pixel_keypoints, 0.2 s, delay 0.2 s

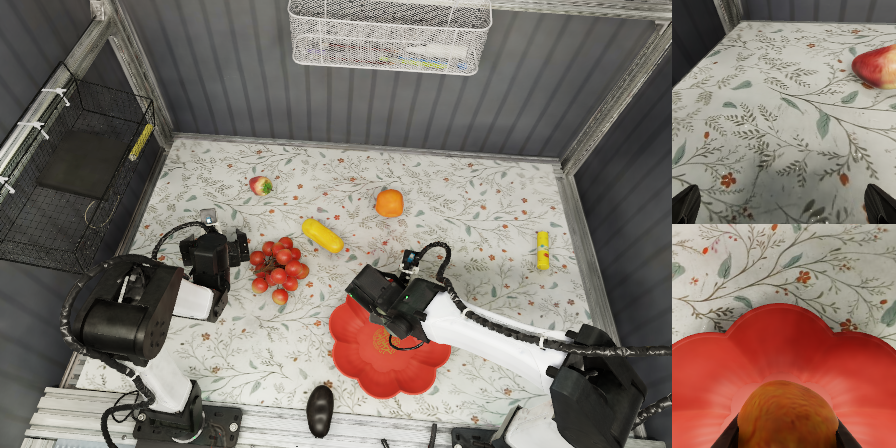R 128 169 851, 13 8 99, 96 22 -14, 45. L -285 29 981, -24 -51 82, 97 -12 21, 96. Camera 905, 1 -54 -84

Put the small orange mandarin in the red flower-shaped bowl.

R559644554544627546571637548 L381563500
